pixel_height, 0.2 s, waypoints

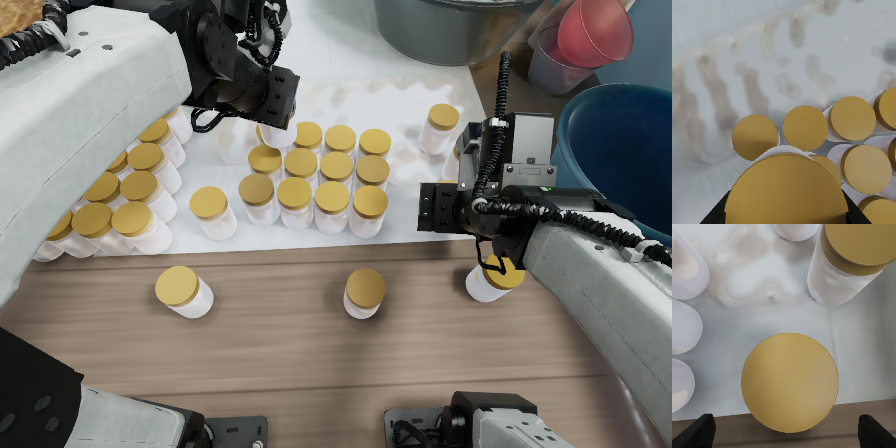R 192 457 269, 3 84 54, 100 0 -4, 84. L -84 356 379, 18 80 57, 95 1 -32, 54. Camera 550, 2 89 46, 100 -2 0

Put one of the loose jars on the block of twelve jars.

R449199083506499499499 L277110171498500501488
